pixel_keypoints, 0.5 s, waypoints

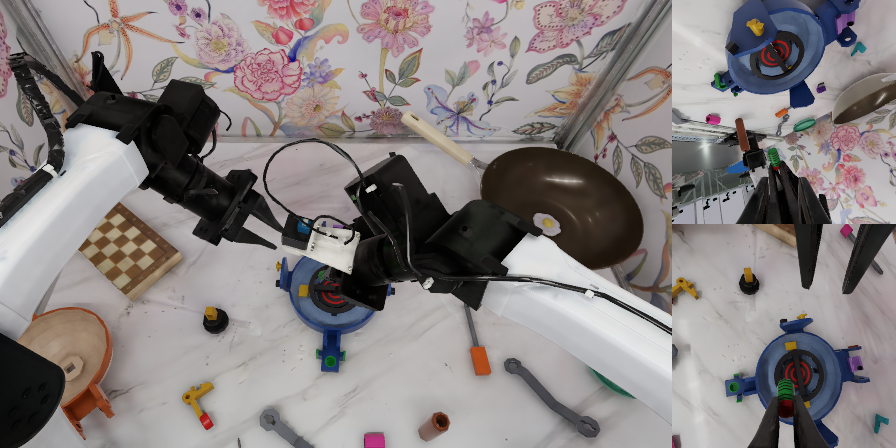R -5 67 552, -54 23 81, 24 -88 41, 12. L -91 16 561, 65 49 58, 46 -86 21, 22. Camera 696, 1 -58 -81

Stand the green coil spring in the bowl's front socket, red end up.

R522612572497660570499640564 L329459484398510523382541528
